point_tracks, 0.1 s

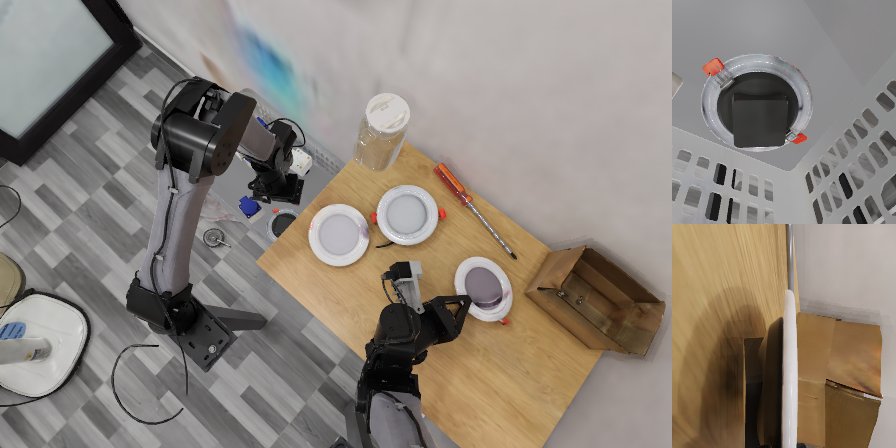R 220 136 648, 82 -37 43, 28 -40 -87, 10. L -139 -63 981, 9 38 92, 98 10 -14, 76. Camera 715, 0 -27 -96
0: (411.6, 336.7, 0.596)
1: (457.3, 304.0, 0.661)
2: (467.2, 300.3, 0.635)
10: (271.9, 177.5, 0.871)
11: (301.1, 201.7, 0.974)
12: (266.1, 198.5, 0.988)

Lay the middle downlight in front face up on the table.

0: (411.6, 342.0, 0.601)
1: (461.3, 310.8, 0.657)
2: (467.8, 308.6, 0.640)
10: (277.4, 185.6, 0.914)
11: (298.1, 213.6, 1.017)
12: (264.6, 206.3, 1.023)
